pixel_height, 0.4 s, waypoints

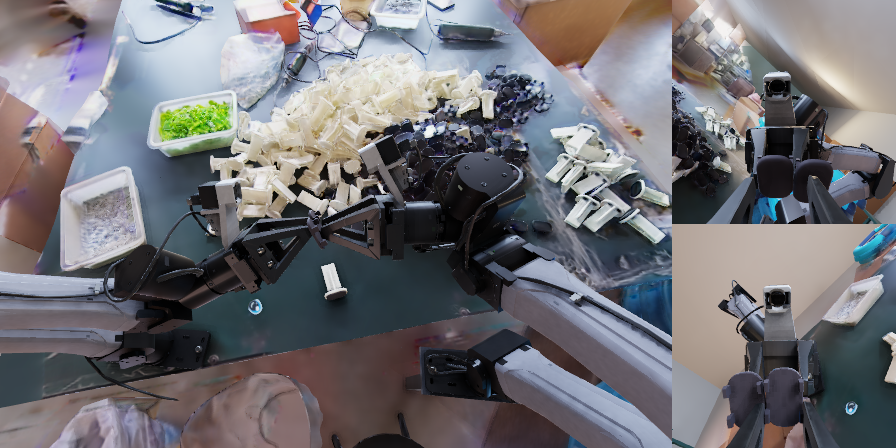R -24 354 193, -100 0 -3, -2 69 72, 29. L -62 351 189, 89 -32 33, 4 -67 -74, 39. Camera 628, -4 87 49, 100 5 0

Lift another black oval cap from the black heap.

R326228277499497500493 L303229277500500500499
